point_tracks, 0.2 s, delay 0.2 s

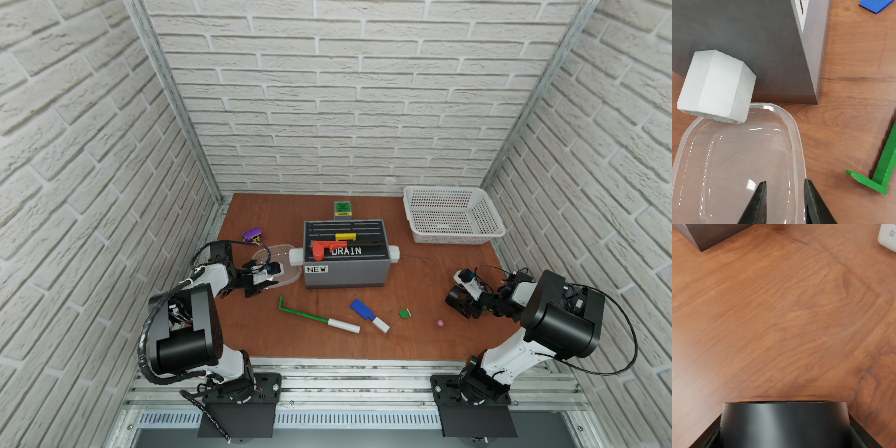R 397 240 902, -58 4 81, 66 -56 50, 66. L -204 176 871, 63 15 77, 23 90 -36, 26. Camera 865, 2 -65 -76
0: (492.4, 302.7, 0.804)
1: (448.8, 304.7, 0.880)
2: (460.1, 286.9, 0.923)
10: (239.5, 278.8, 0.779)
11: (274.0, 285.5, 0.862)
12: (271.9, 271.5, 0.879)

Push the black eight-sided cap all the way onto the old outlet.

0: (504.3, 295.5, 0.765)
1: (458.5, 296.0, 0.846)
2: (468.1, 279.8, 0.880)
10: (239.5, 278.7, 0.779)
11: (274.0, 285.5, 0.862)
12: (271.9, 271.4, 0.879)
